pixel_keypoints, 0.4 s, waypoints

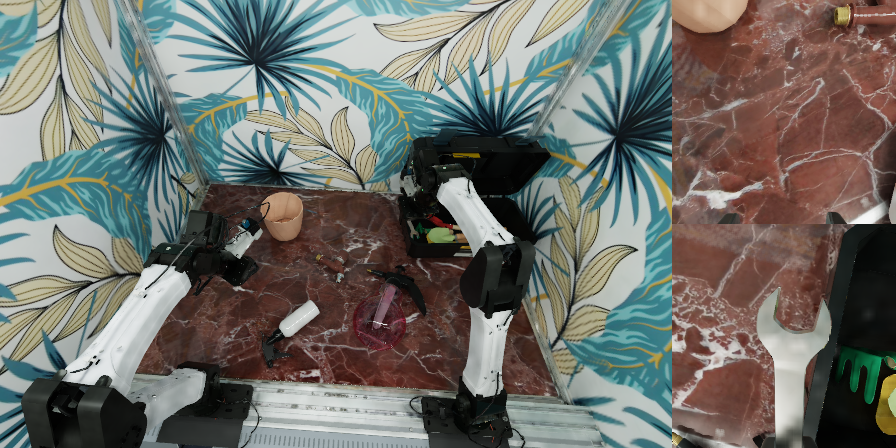R 217 -26 875, -11 32 94, 97 -16 17, 13. L -223 105 739, 29 17 94, 83 44 -34, 42. Camera 817, 3 -63 -77

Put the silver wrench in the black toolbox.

R645462485621479495627478490 L382558500421569502406553498
